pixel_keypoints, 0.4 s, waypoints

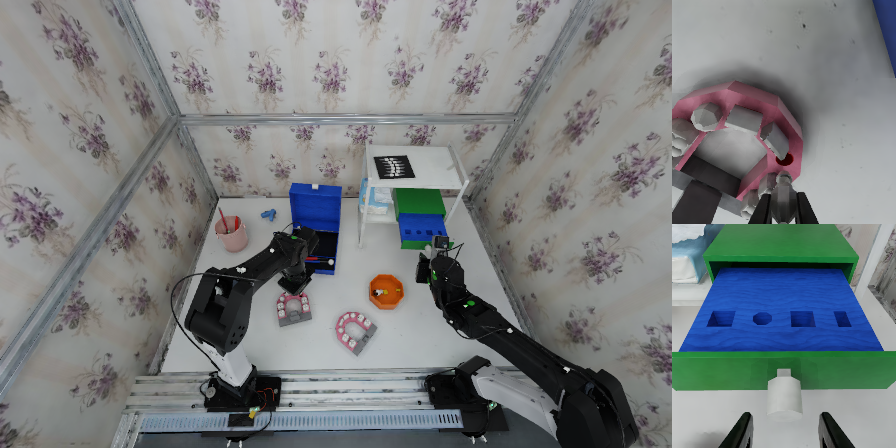R 281 98 824, 6 -46 88, 100 5 -5, 41. L -118 210 880, -1 63 78, 59 -63 51, 14. Camera 882, 1 -63 -77

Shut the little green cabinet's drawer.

R602580510579541506602541508 L461572510467594506462603512
